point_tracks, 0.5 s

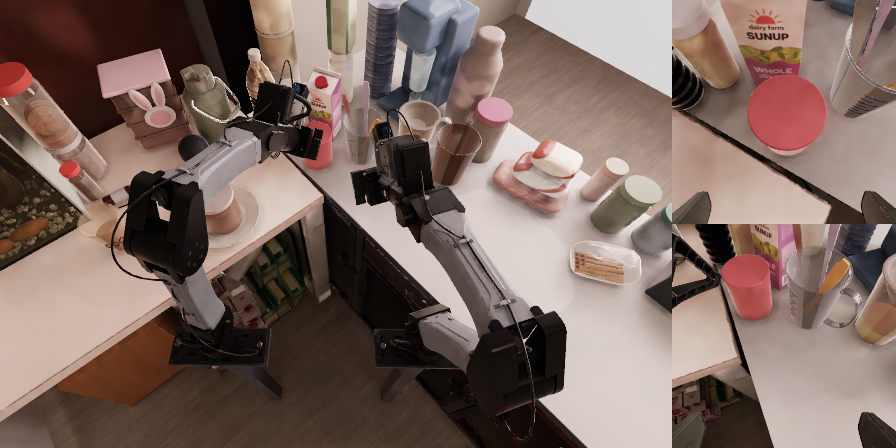R 86 -106 807, -23 -35 91, 95 -27 14, 92. L -84 -205 911, 26 -20 95, 93 31 -19, 91. Camera 849, -1 -51 -86
0: (398.7, 188.6, 0.698)
1: (351.8, 180.2, 0.799)
2: (401.7, 167.0, 0.815)
10: (280.9, 137.1, 0.797)
11: (322.3, 144.0, 0.901)
12: (279.5, 131.6, 0.921)

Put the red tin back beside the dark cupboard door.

0: (398.8, 188.6, 0.698)
1: (351.7, 180.2, 0.799)
2: (401.8, 167.0, 0.815)
10: (280.9, 137.9, 0.799)
11: (322.4, 145.0, 0.902)
12: (279.2, 132.5, 0.923)
